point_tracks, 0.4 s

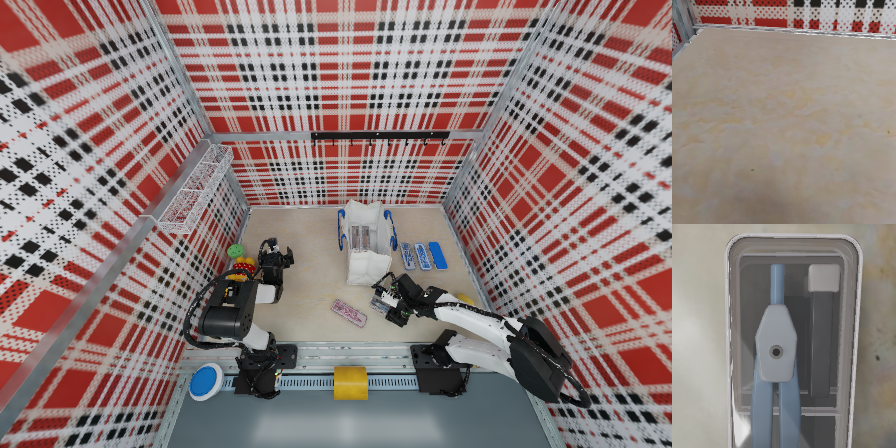R 216 341 831, -29 49 82, 52 -64 56, 64. L -259 117 932, -19 -50 84, 98 -13 15, 91. Camera 895, -1 -64 -77
0: (408.6, 305.8, 0.733)
1: (387.1, 320.7, 0.808)
2: (395.2, 302.1, 0.855)
10: (275.9, 269.4, 0.831)
11: (289.9, 248.8, 0.940)
12: (264.0, 252.6, 0.924)

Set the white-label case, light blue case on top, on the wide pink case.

0: (404.3, 305.8, 0.752)
1: (382.6, 319.1, 0.829)
2: (391.0, 300.8, 0.875)
10: (275.9, 269.4, 0.831)
11: (289.9, 248.8, 0.940)
12: (264.0, 252.7, 0.924)
